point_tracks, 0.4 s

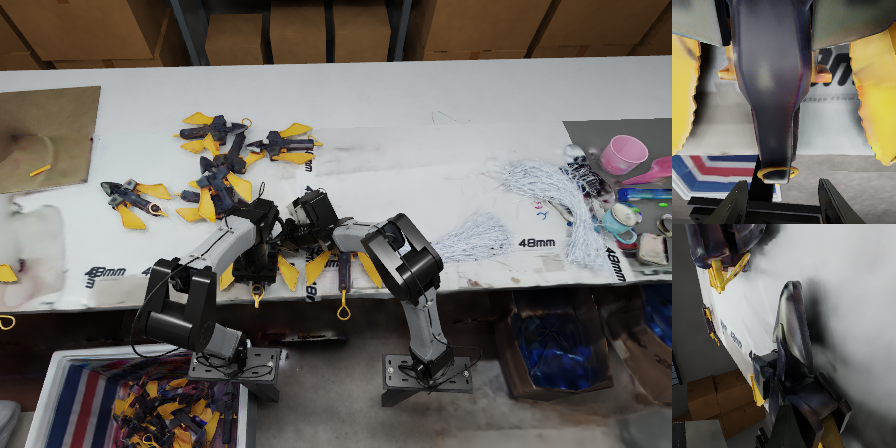R -165 50 1031, -84 21 49, 53 41 74, 0. L -194 145 966, -6 61 79, 100 3 6, 50. Camera 969, 1 -49 -87
0: (310.8, 233.8, 0.972)
1: (272.0, 241.4, 1.023)
2: (276.8, 244.2, 1.038)
10: (254.0, 255.6, 0.872)
11: (273.0, 282.0, 0.968)
12: (244.9, 281.5, 0.964)

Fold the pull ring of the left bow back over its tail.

0: (312.7, 239.7, 0.987)
1: (276.1, 248.7, 1.044)
2: (281.1, 251.5, 1.057)
10: (254.5, 262.5, 0.886)
11: (270.9, 289.4, 0.981)
12: (243.6, 288.5, 0.975)
